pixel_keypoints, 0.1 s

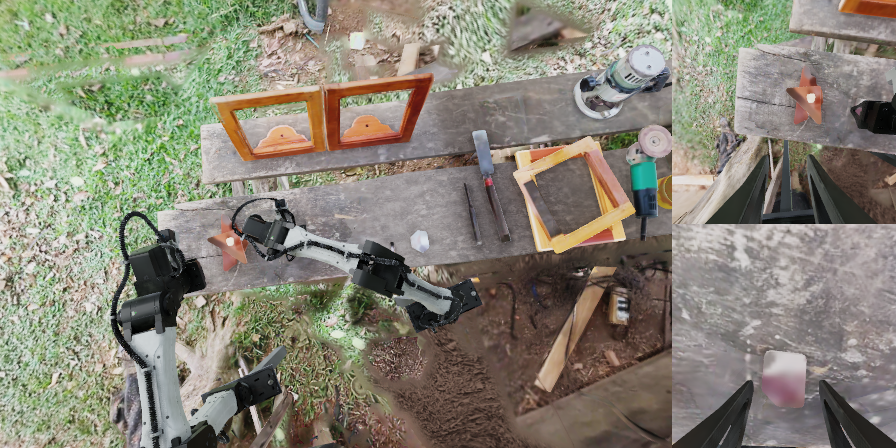R -136 47 1083, -1 3 100, 98 -20 2, 68. L -350 107 870, -11 -18 98, 96 -26 6, 39. Camera 1093, 0 -18 -98

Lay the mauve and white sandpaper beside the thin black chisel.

R450524507438528506470518507 L339592503369561503342572502
